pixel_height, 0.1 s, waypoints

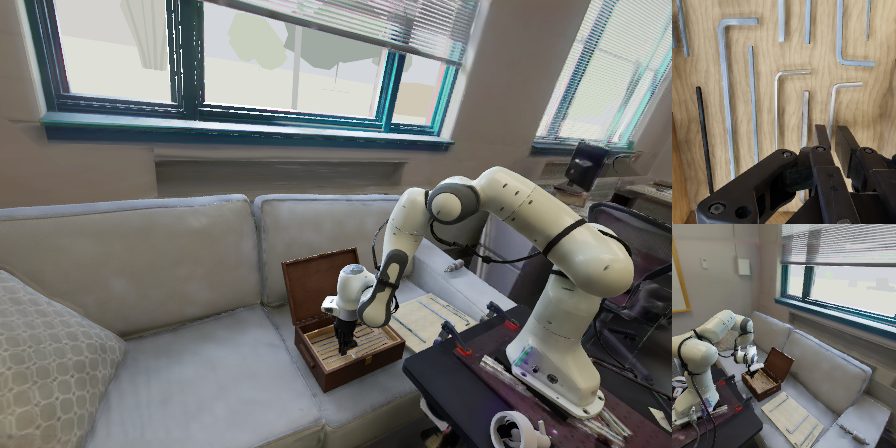R 167 901 848, 7 100 -4, 47 -7 -88, 9. Camera 991, 7 43 90, 99 -16 0

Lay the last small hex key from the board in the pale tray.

R360332152500510499499
